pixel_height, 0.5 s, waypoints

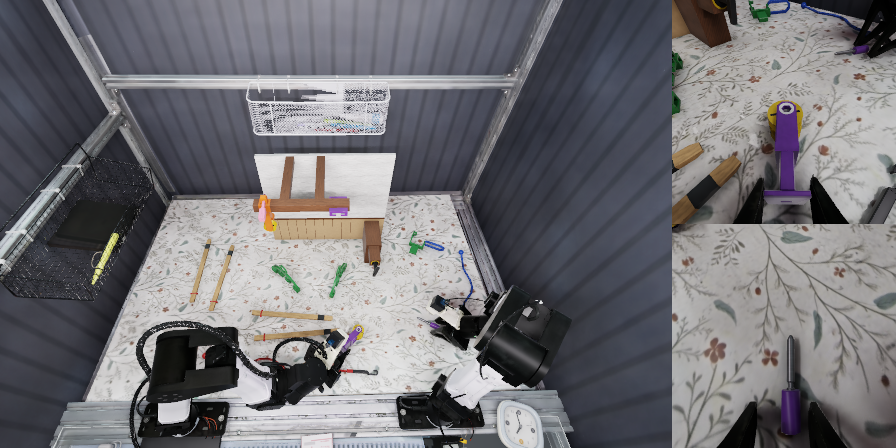R 286 874 345, -57 76 30, 49 2 87, 34. L 15 860 283, 63 43 64, 71 1 -70, 29. Camera 891, 0 77 64, 100 0 0

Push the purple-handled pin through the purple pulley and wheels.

R437326014502500499499 L342348031499500499499
